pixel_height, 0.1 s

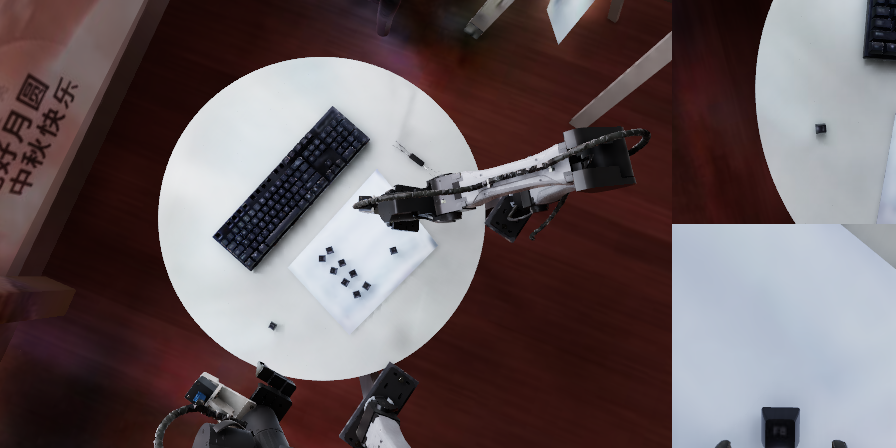R 128 1002 139, -34 94 3, 7 0 100, 43. L -151 725 -201, -39 88 28, 59 1 81, 93. Camera 1031, 0 99 11, 100 0 0

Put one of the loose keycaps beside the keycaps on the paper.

R387213023500500501499 L245391306
